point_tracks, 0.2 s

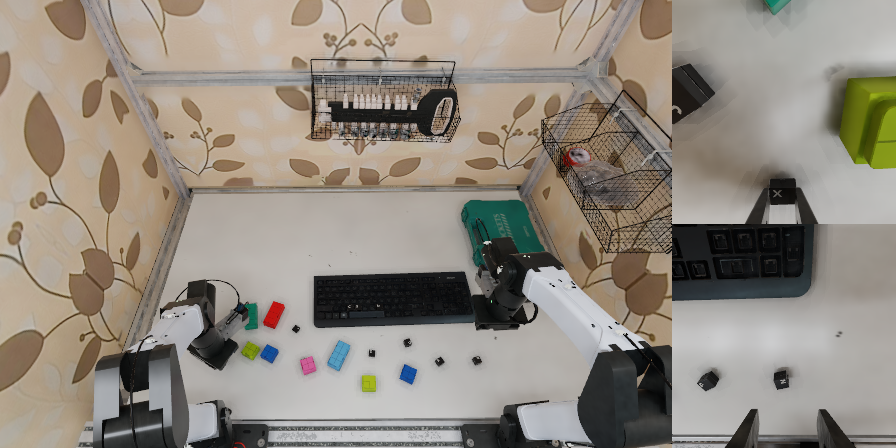R 346 233 836, 1 63 77, 100 0 -1, 36. L -276 328 879, 2 64 76, 88 36 -32, 16. Camera 905, -1 -63 -78
0: (504.9, 301.1, 0.743)
1: (474.4, 325.6, 0.836)
2: (498.7, 325.6, 0.836)
10: (207.1, 339.8, 0.787)
11: (227.3, 363.4, 0.873)
12: (215.8, 356.3, 0.884)

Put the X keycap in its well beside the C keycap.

0: (504.9, 301.2, 0.743)
1: (474.3, 325.6, 0.836)
2: (498.9, 325.6, 0.836)
10: (206.7, 339.3, 0.785)
11: (224.5, 361.4, 0.873)
12: (218.0, 357.4, 0.880)
